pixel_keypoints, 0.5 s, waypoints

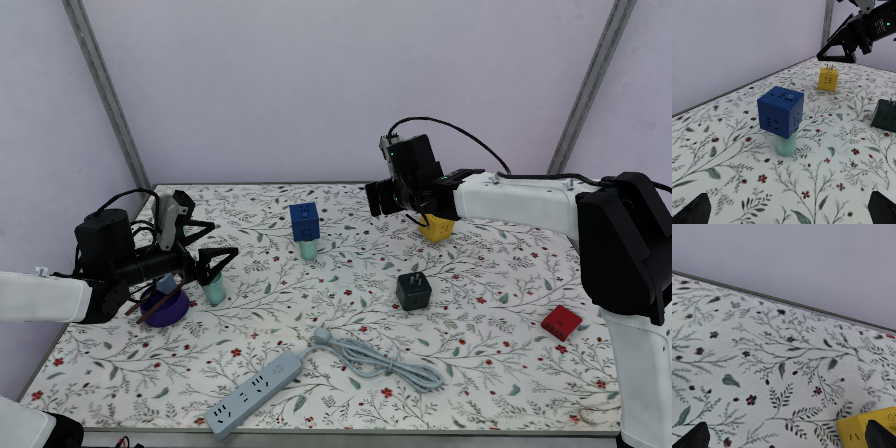R 122 -73 825, -14 -14 98, 96 -27 10, 92. L -216 29 711, 76 -28 59, 64 47 -60, 93. Camera 650, -2 -76 -65

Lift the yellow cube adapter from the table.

R656475531598499510642477537 L398526484478514418452464452
